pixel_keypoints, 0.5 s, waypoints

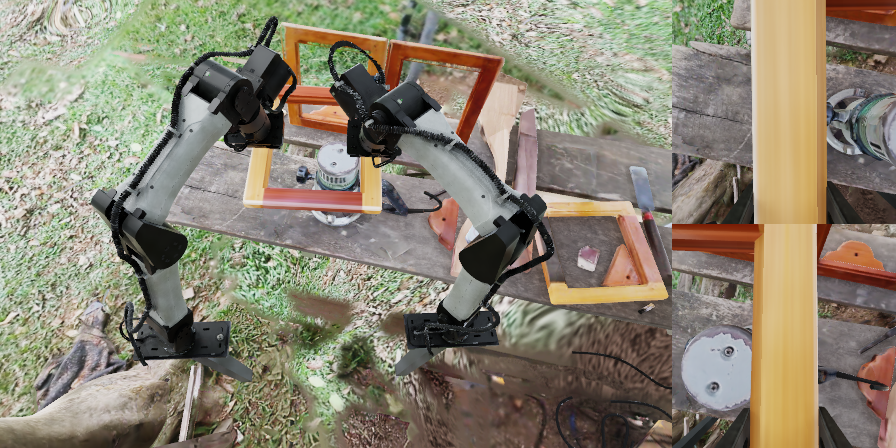R 73 -166 790, 1 -7 100, 100 3 -1, 41. L -150 -177 790, -1 4 100, 100 4 1, 41. Camera 898, 1 -47 -88

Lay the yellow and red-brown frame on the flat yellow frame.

R539368503530382502539383503 L416347499451373499408371499
